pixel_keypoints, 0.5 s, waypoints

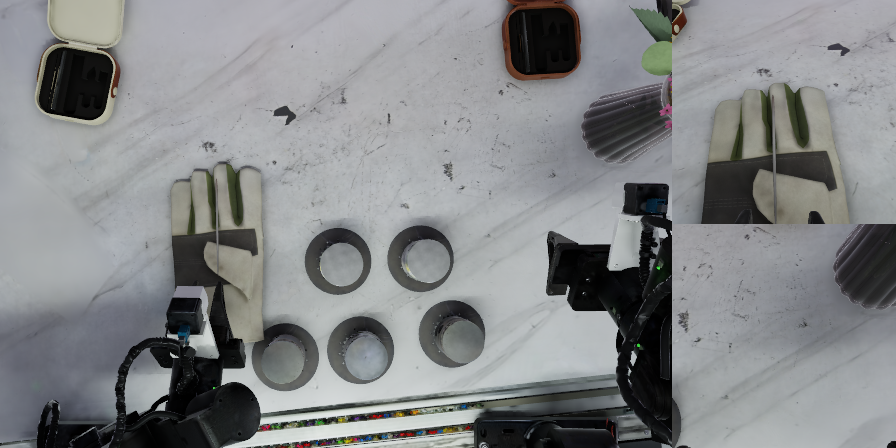R 302 20 698, -3 -52 86, 100 -1 3, 85. L -162 86 749, 0 -84 54, 100 1 1, 25. Camera 865, 2 -5 -100

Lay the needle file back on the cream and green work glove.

R801622500709526500800525500 L360742498388601496349601495
